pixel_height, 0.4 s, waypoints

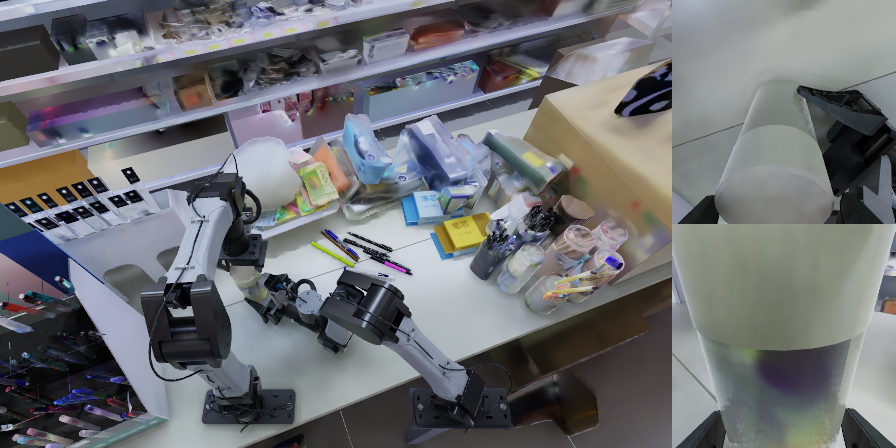R -225 873 395, -87 4 48, 48 0 87, 71. L -233 767 401, -1 100 -6, 100 1 -2, 73. Camera 908, -2 83 56, 100 3 0

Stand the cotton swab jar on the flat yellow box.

R257285043501503502501 L226263189510484500519
